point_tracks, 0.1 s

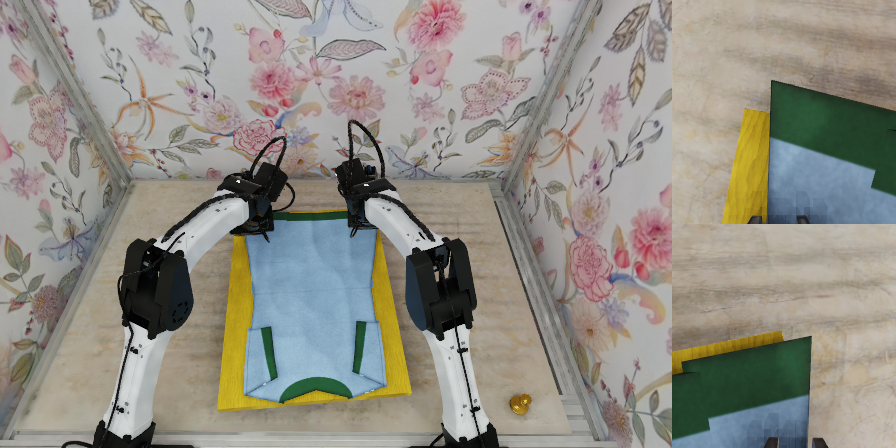R 98 -14 1020, 25 13 96, 97 -2 -24, 15. L -223 5 1008, -32 19 93, 94 -7 33, 15. Camera 877, 0 -64 -77
0: (366.5, 211.2, 0.905)
1: (367.9, 218.8, 1.024)
2: (381.5, 218.4, 1.016)
10: (252.9, 215.9, 0.896)
11: (254.0, 225.4, 1.013)
12: (239.8, 226.5, 1.002)

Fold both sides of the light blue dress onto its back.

0: (366.6, 211.9, 0.907)
1: (369.4, 219.6, 1.026)
2: (380.2, 219.3, 1.019)
10: (252.3, 216.8, 0.896)
11: (252.0, 227.0, 1.012)
12: (240.5, 227.8, 1.002)
